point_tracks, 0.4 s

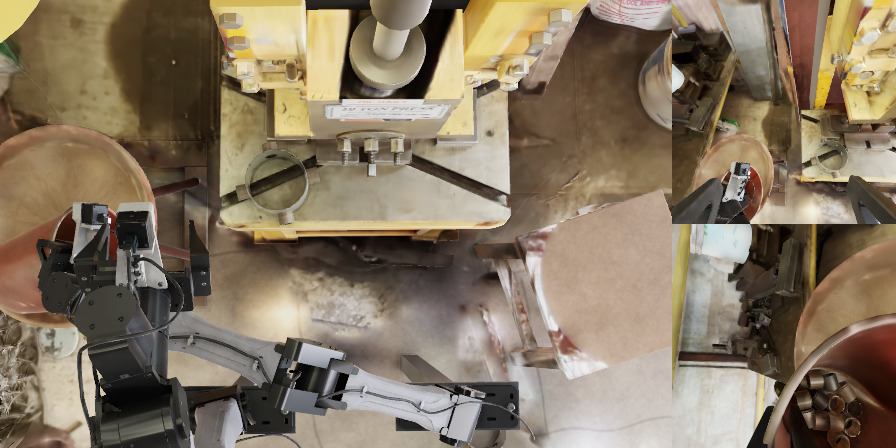R -450 33 1228, -71 -49 51, 58 2 82, 12. L -213 10 894, -10 -77 63, 99 -3 11, 92. Camera 1365, 2 -8 -100
0: (89.5, 285.9, 1.166)
1: (38.4, 245.4, 1.215)
2: (56.4, 245.4, 1.241)
10: (142.1, 322.4, 0.818)
11: (198.3, 231.1, 0.900)
12: (97.6, 234.5, 0.887)

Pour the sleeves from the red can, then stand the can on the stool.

0: (83.7, 285.6, 1.169)
1: (29.9, 248.4, 1.215)
2: (40.5, 248.5, 1.232)
10: (142.1, 322.2, 0.818)
11: (198.4, 231.0, 0.900)
12: (97.7, 234.3, 0.887)
